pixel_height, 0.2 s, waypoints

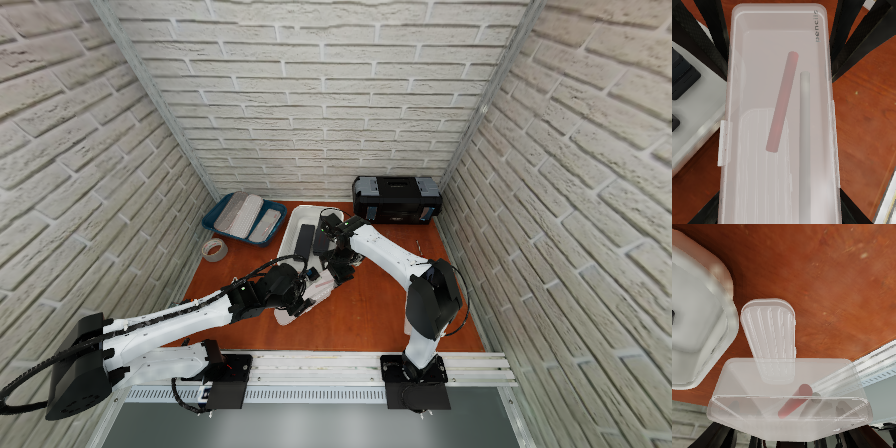R -12 654 292, -30 94 -17, 54 2 -84, 68. L -88 673 243, 53 78 34, 54 0 -84, 68. Camera 800, 1 78 63, 100 -1 0

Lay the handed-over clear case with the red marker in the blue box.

R331277147500500500477 L309292135501500497476
